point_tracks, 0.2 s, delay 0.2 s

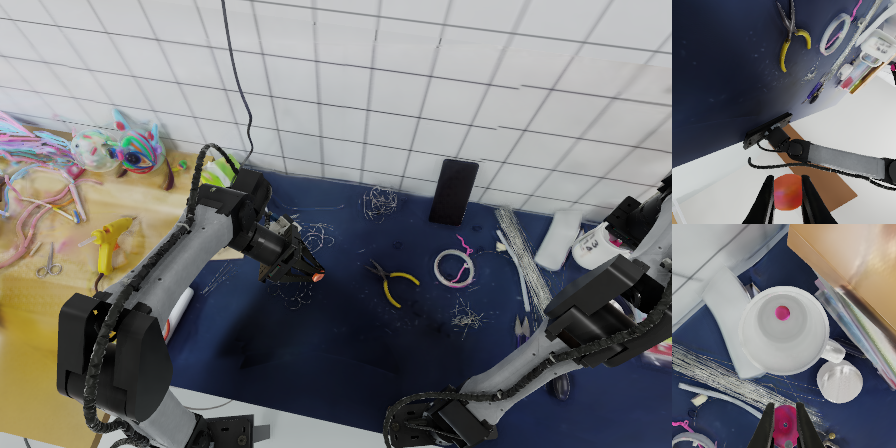R 551 31 731, 19 33 92, 66 65 -37, 16. L -38 91 690, 77 48 42, 63 -67 -40, 20. Camera 819, 0 -46 -89
0: (655.4, 218.7, 0.620)
1: (610.2, 234.0, 0.738)
2: (627.6, 246.4, 0.724)
10: (259.3, 243.3, 0.640)
11: (321.9, 266.4, 0.682)
12: (308.6, 279.8, 0.698)

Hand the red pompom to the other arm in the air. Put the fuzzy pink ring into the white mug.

0: (670.0, 210.6, 0.603)
1: (624.6, 222.3, 0.722)
2: (641.0, 234.1, 0.710)
10: (265.1, 234.8, 0.631)
11: (330.5, 256.3, 0.666)
12: (319.0, 269.2, 0.684)
